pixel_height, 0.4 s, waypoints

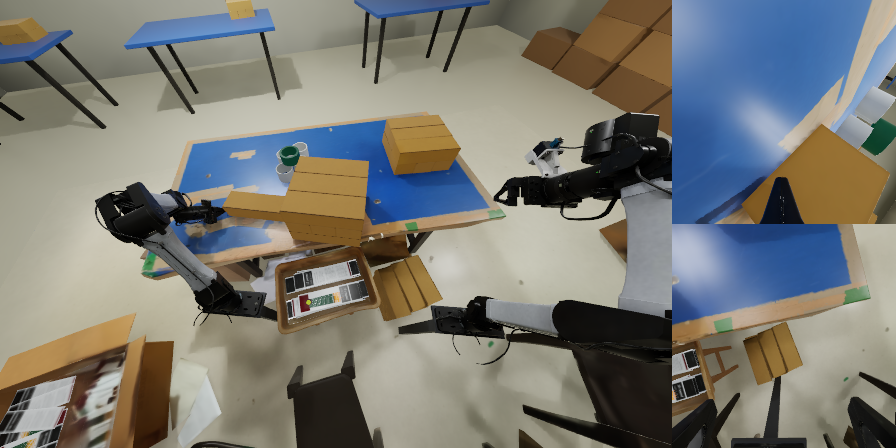R 470 408 322, 2 88 47, 100 1 -7, 95. L -536 697 519, 52 64 57, 7 -70 71, 0. Camera 717, -3 85 52, 100 3 0

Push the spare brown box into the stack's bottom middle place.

R517198309500500500501 L227209042507501505500
